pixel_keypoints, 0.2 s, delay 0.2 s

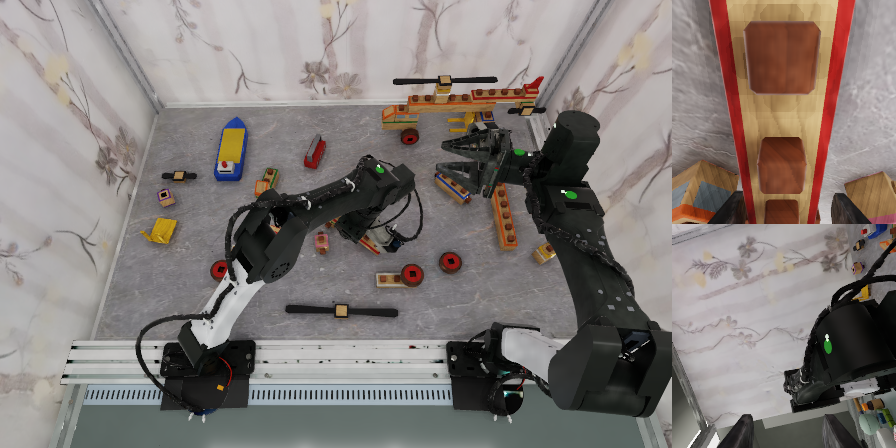R 187 -114 656, -97 -18 16, 0 68 73, 42. L 35 9 948, -23 31 92, -58 71 -39, 49. Camera 879, -2 -47 -88

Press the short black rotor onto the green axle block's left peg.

R682416500613380503605420497 L532455446509502453524464455
